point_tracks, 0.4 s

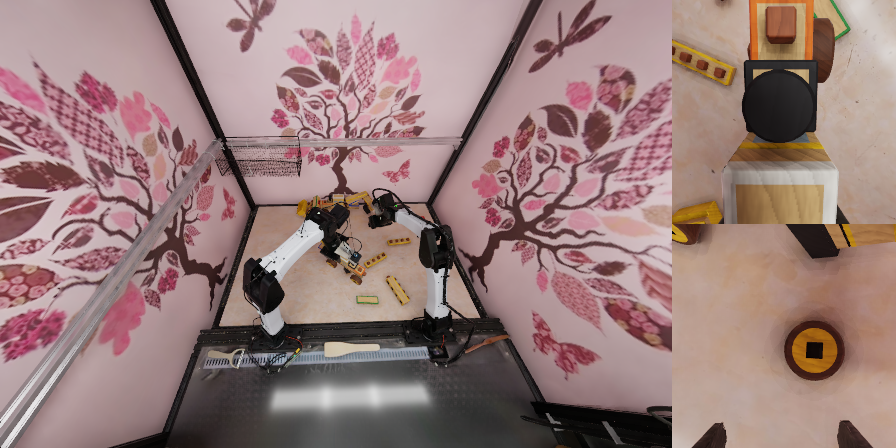R 216 -3 1037, -21 21 95, 95 -20 25, 62. L 19 130 762, 31 61 73, -59 73 -36, 31. Camera 871, 0 -64 -77
0: (385.2, 218.1, 0.922)
1: (368.4, 224.9, 1.026)
2: (381.7, 221.9, 1.047)
10: (331.0, 239.9, 0.675)
11: (337.1, 261.2, 0.753)
12: (344.4, 251.3, 0.771)

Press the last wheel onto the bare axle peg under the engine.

0: (385.9, 217.9, 0.930)
1: (370.2, 224.2, 1.038)
2: (383.8, 221.3, 1.054)
10: (330.6, 239.8, 0.672)
11: (339.0, 258.0, 0.756)
12: (341.9, 254.1, 0.763)
